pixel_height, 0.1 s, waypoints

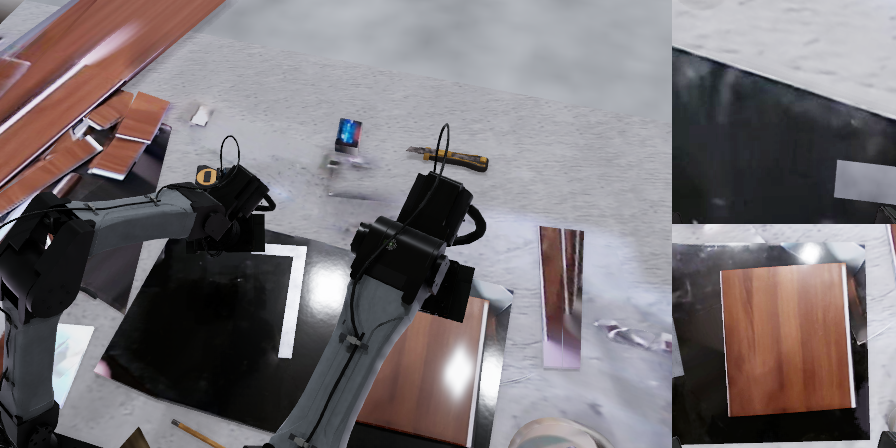R 100 722 458, 13 89 44, 96 0 -29, 92. L -198 970 723, -4 86 51, 100 3 4, 91. Camera 1035, 0 79 61, 100 0 0

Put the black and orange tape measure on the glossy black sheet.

R413286314 L226213083508509499501
